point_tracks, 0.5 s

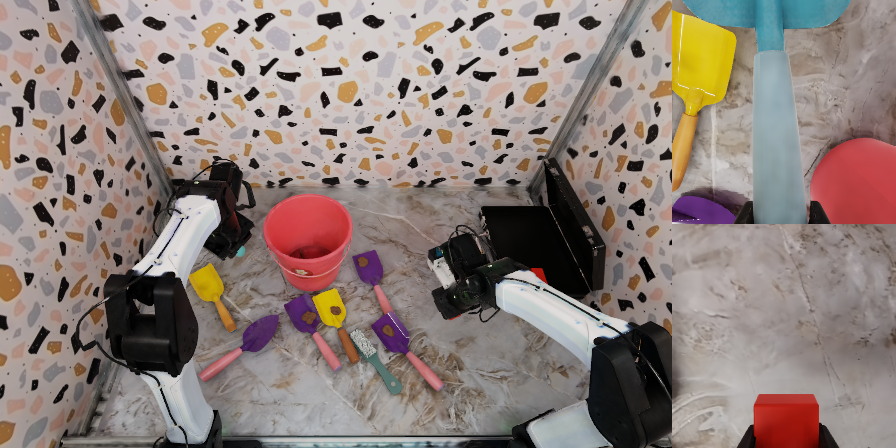R 256 182 877, -5 37 93, 92 -34 18, 29. L -235 56 885, -7 43 90, 57 -73 39, 24. Camera 876, 0 -65 -76
0: (466.4, 292.7, 0.766)
1: (438.1, 307.1, 0.873)
2: (456.6, 299.2, 0.882)
10: (224.4, 226.3, 0.777)
11: (240.8, 241.2, 0.894)
12: (228.3, 255.3, 0.877)

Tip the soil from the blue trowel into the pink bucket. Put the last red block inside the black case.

0: (485.1, 279.6, 0.781)
1: (461.4, 291.7, 0.892)
2: (469.1, 288.9, 0.895)
10: (233.3, 221.8, 0.737)
11: (252.1, 239.5, 0.852)
12: (242.9, 251.3, 0.840)
